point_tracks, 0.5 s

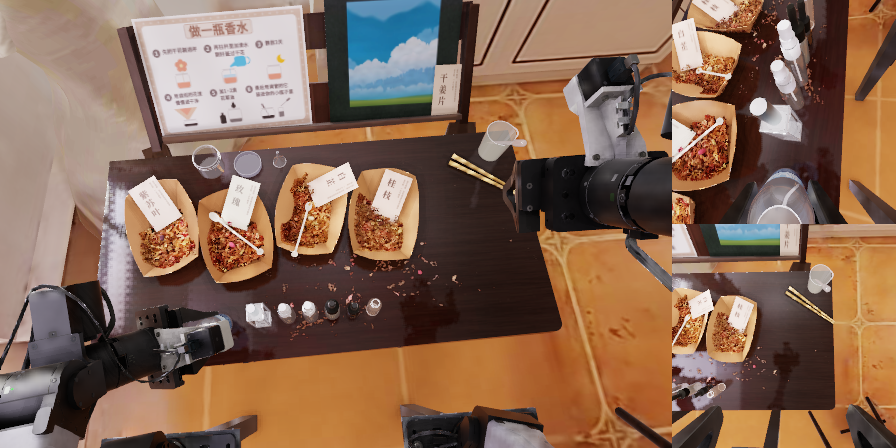R 235 -39 443, -5 -13 99, 100 -7 4, 92. L -177 151 587, 61 -8 79, 24 97 -9, 37. Camera 701, 0 -36 -93
0: (640.3, 194.5, 0.324)
1: (502.6, 191.7, 0.441)
2: (603.7, 185.0, 0.445)
10: (128.3, 358.2, 0.492)
11: (217.1, 349.4, 0.585)
12: (208.3, 309.8, 0.590)

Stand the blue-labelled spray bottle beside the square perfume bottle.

0: (640.2, 194.6, 0.324)
1: (502.5, 191.9, 0.441)
2: (603.8, 185.1, 0.445)
10: (145.7, 324.1, 0.512)
11: (229.1, 335.9, 0.594)
12: (227.3, 304.2, 0.607)
